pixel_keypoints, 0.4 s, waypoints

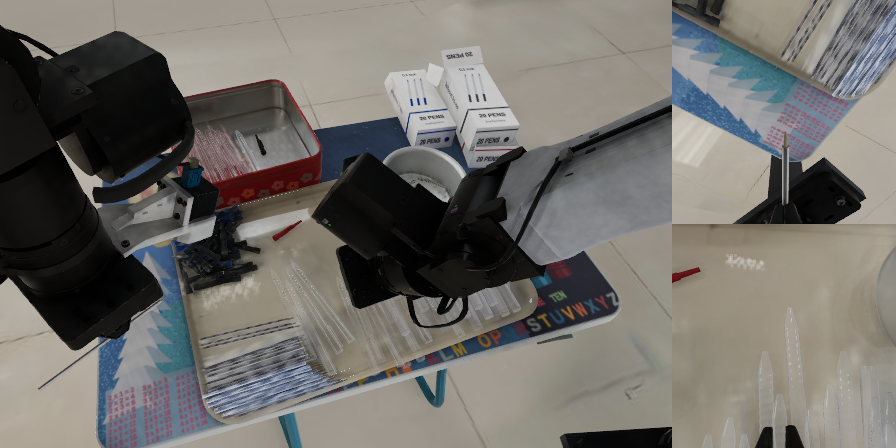R 40 47 563, -20 9 98, 93 -29 22, 9. L -182 83 388, -4 63 78, 75 54 -39, 2. Camera 491, 4 -63 -78

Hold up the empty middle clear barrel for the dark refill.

R573481444514495447529493449 L222517504288660504276641499
